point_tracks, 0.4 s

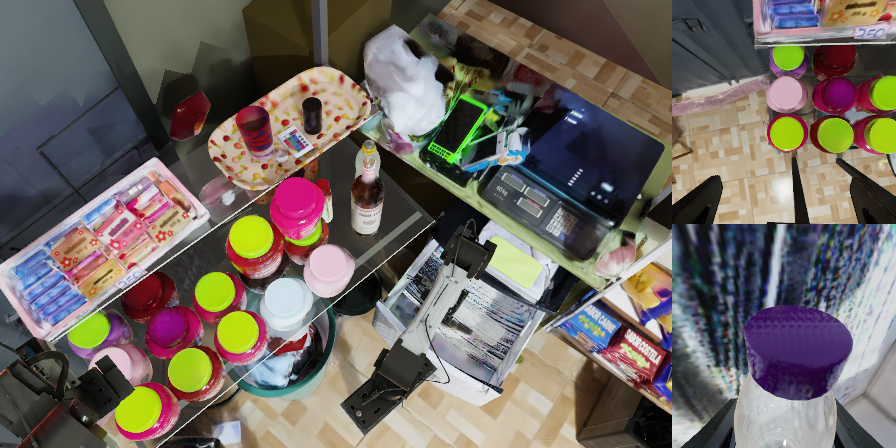R 343 228 1497, 40 16 90, 53 -84 -9, 61. L -389 263 791, -32 7 95, 76 -57 30, 92. Camera 1231, 0 -45 -89
0: (444.5, 300.7, 1.389)
1: (445.4, 313.1, 1.501)
2: (460.6, 290.1, 1.494)
10: (71.3, 416.0, 0.678)
11: (117.0, 369.7, 0.808)
12: (51.1, 418.4, 0.775)

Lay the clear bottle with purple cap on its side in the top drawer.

0: (441.9, 306.6, 1.394)
1: (441.8, 323.4, 1.503)
2: (460.6, 296.0, 1.497)
10: (71.3, 416.0, 0.678)
11: (116.9, 369.7, 0.808)
12: (51.0, 418.4, 0.775)
